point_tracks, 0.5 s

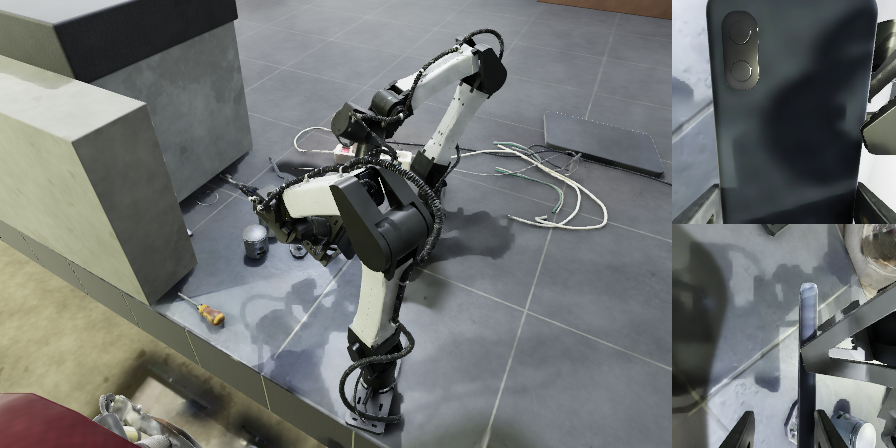R 45 -34 972, -22 98 0, -77 -17 -61, 37. L 23 25 942, 60 9 79, 50 -82 -29, 77. Camera 773, 0 -74 -67
0: (367.4, 156.7, 0.972)
1: (365.1, 211.1, 0.989)
2: (346.4, 206.3, 0.955)
10: (310.6, 231.2, 0.847)
11: (357.7, 217.1, 0.928)
12: (335.3, 253.0, 0.956)

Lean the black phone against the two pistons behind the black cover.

0: (363.2, 164.0, 0.967)
1: (358.1, 218.5, 0.982)
2: (339.7, 212.7, 0.948)
10: (310.8, 232.0, 0.848)
11: (352.9, 225.8, 0.935)
12: (340.0, 246.4, 0.951)
